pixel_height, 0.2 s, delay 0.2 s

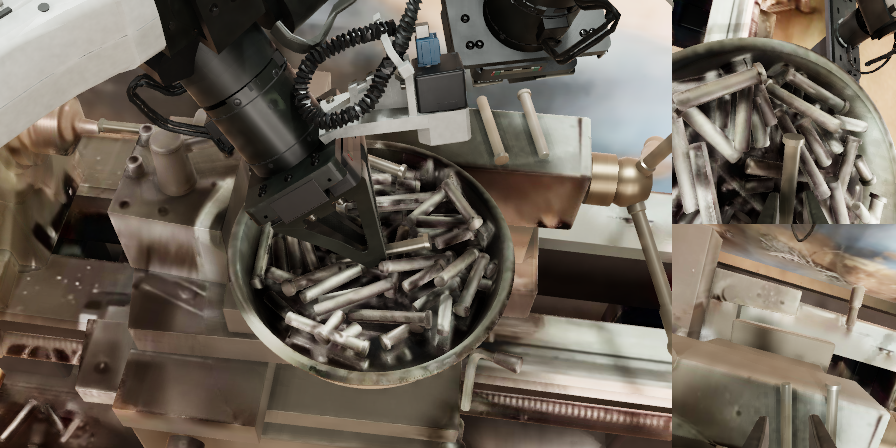R 113 441 439, -5 94 35, 99 1 14, 23. L 14 456 296, 55 77 -32, 0 -38 -93, 14. Camera 683, -1 83 56, 100 2 0

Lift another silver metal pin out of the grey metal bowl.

R496066246500500501501 L368242226500500500501
